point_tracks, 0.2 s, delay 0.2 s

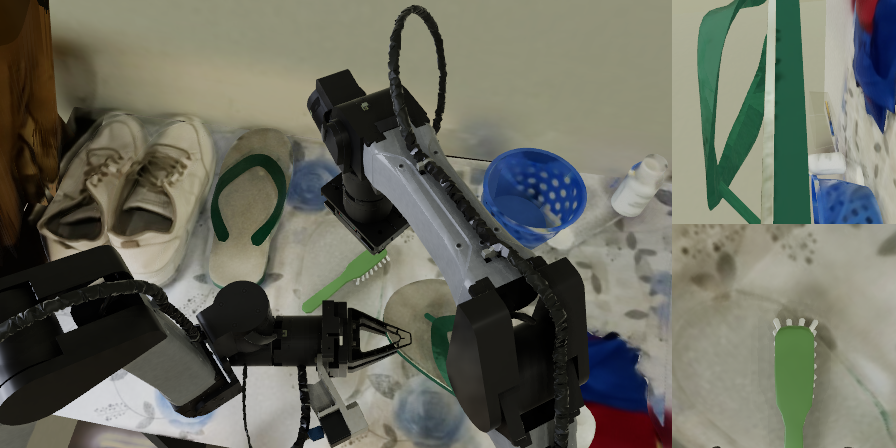R 39 11 819, 3 42 90, 65 68 -34, 49. L 73 132 725, 100 0 0, 0 45 90, 10. Camera 799, 0 -52 -85
0: (368.5, 188.3, 0.710)
1: (349.0, 214.8, 0.830)
2: (384.8, 251.4, 0.807)
10: (294.6, 340.7, 0.726)
11: (399.3, 344.2, 0.738)
12: (401.5, 336.8, 0.712)

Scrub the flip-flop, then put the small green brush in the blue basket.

0: (366.7, 194.6, 0.721)
1: (348.5, 221.4, 0.841)
2: (383.3, 256.8, 0.817)
10: (294.6, 340.7, 0.725)
11: (399.7, 342.9, 0.734)
12: (401.2, 338.0, 0.716)
